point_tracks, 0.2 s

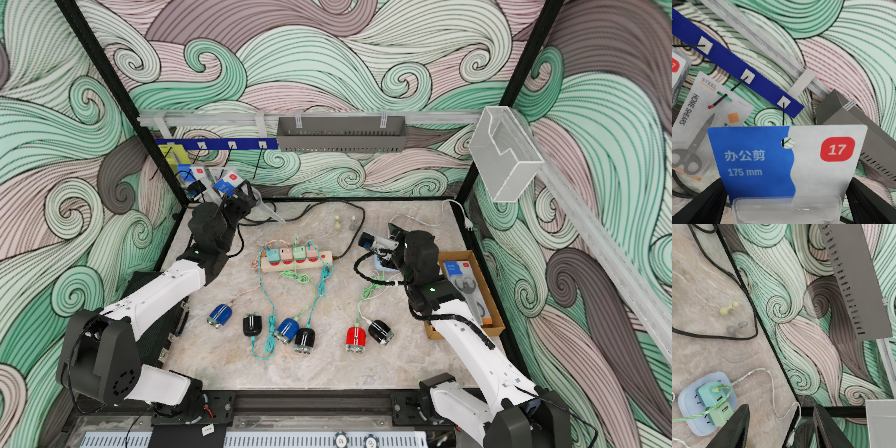R 139 26 773, -24 -50 83, 39 -83 -39, 46. L -278 -92 801, 0 -76 65, 79 -40 -47, 84. Camera 883, -1 -64 -77
0: (407.3, 260.7, 0.673)
1: (382.0, 243.5, 0.786)
2: (393.3, 223.5, 0.760)
10: (225.5, 223.9, 0.723)
11: (248.4, 182.5, 0.776)
12: (225.2, 199.4, 0.825)

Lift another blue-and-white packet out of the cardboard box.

0: (416.4, 263.4, 0.668)
1: (391.0, 252.8, 0.786)
2: (403.2, 232.2, 0.771)
10: (211.8, 222.3, 0.722)
11: (239.0, 183.8, 0.781)
12: (213.0, 195.2, 0.818)
